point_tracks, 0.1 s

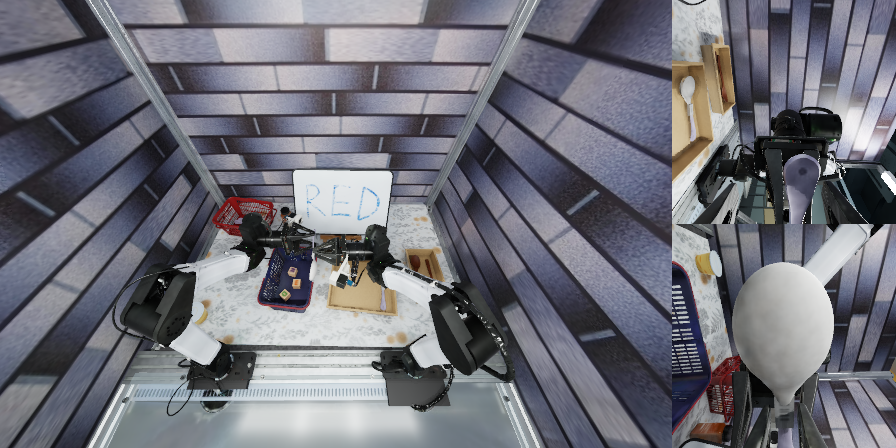R -59 87 611, -100 1 -1, 0 -64 -77, 20. L -80 51 657, 100 1 1, 2 -67 -74, 61. Camera 799, 0 -63 -77
0: (355.5, 251.5, 0.612)
1: (317.4, 255.4, 0.627)
2: (316.3, 248.5, 0.595)
10: (275.8, 238.9, 0.656)
11: (311.0, 231.6, 0.627)
12: (312.7, 246.5, 0.687)

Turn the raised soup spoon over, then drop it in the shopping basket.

0: (355.9, 251.8, 0.616)
1: (317.8, 253.7, 0.624)
2: (317.4, 250.3, 0.608)
10: (278.1, 237.8, 0.650)
11: (313.5, 230.2, 0.620)
12: (315.4, 244.6, 0.683)
